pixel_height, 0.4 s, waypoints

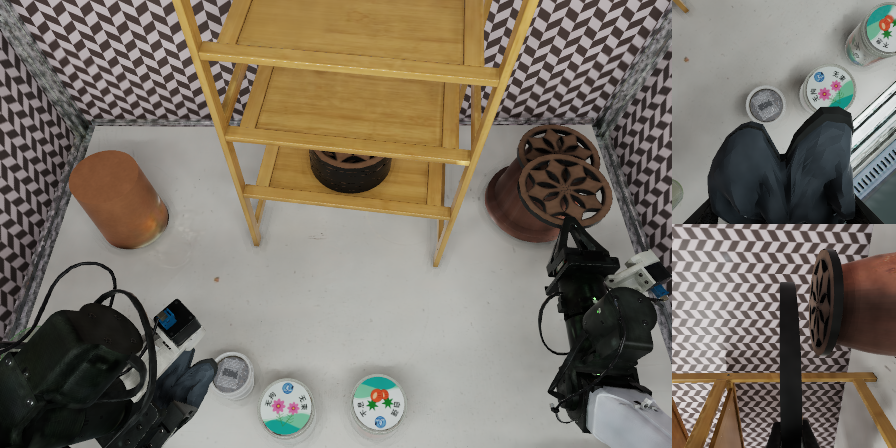R 332 623 359, 8 3 100, 3 100 -3, 9. L -197 566 118, 29 91 31, 73 -1 -68, 73. Camera 830, -1 86 51, 100 1 0

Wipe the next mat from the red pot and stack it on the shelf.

R560255217501489496491 L165391264500500500459
